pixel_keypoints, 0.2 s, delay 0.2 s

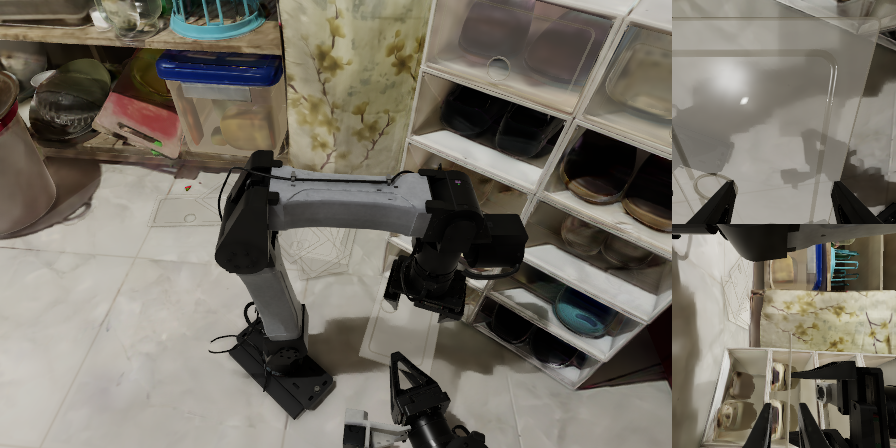R 92 210 649, -32 -69 65, -1 -68 -73, 20. L 134 138 693, -2 64 76, 95 25 -18, 69. Camera 786, 0 -67 -74

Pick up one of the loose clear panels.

R599823502563711505565692499 L598567498609643496560623493
